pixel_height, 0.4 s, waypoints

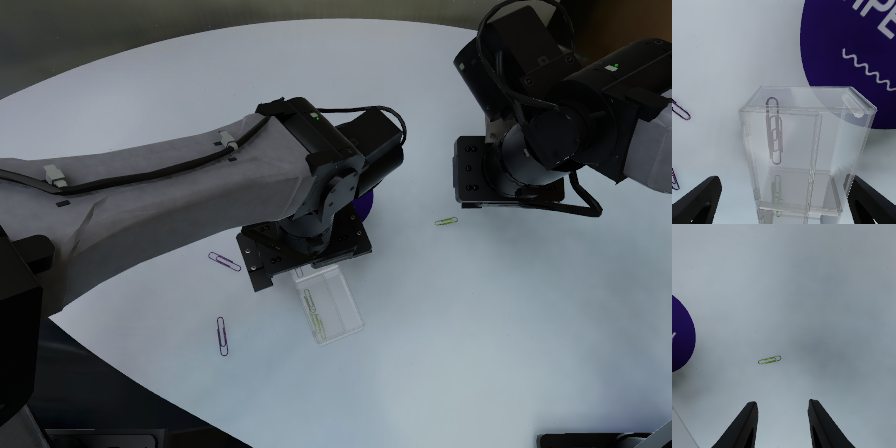R 170 491 239, 0 97 25, 100 0 0, 38. L -40 561 170, -7 100 -6, 93 9 35, 91. Camera 599, 0 93 37, 100 0 0

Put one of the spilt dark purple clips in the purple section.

R483187108500500501500 L280238103506473493501
